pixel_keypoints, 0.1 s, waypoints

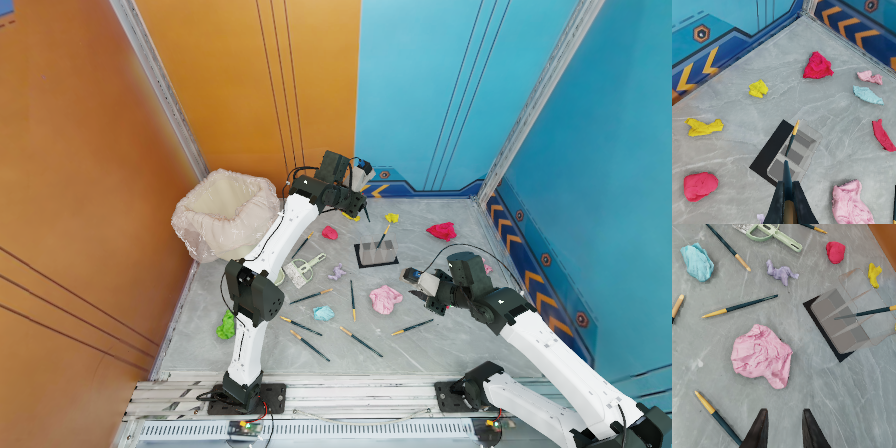R 218 178 758, -51 9 86, 40 -86 32, 24. L 78 -59 810, 62 9 78, 66 49 -58, 7. Camera 867, -1 -65 -76

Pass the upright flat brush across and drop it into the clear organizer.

R614610528593639519590611532 L506471562530486560525482554
